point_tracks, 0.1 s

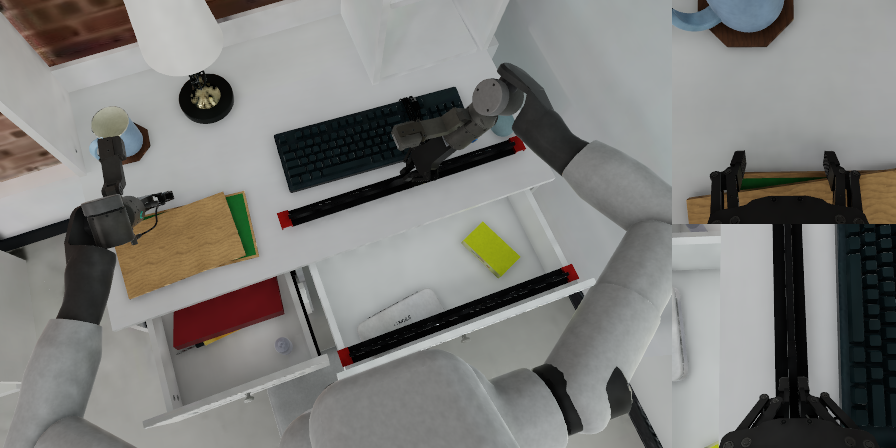R 147 -103 1038, -52 43 74, -33 -90 29, 8. L -401 -52 1058, -12 -18 98, 97 -23 7, 72. Camera 1028, 0 -31 -95
0: (445.1, 143.4, 0.949)
1: (408.5, 180.7, 1.033)
2: (403.6, 169.1, 1.042)
10: (132.8, 208.1, 0.940)
11: (170.1, 194.8, 1.061)
12: (127.1, 204.5, 1.054)

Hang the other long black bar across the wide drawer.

0: (444.7, 142.6, 0.947)
1: (407.1, 178.2, 1.032)
2: (403.6, 169.9, 1.038)
10: (132.9, 208.2, 0.941)
11: (170.2, 194.8, 1.061)
12: (127.1, 204.6, 1.054)
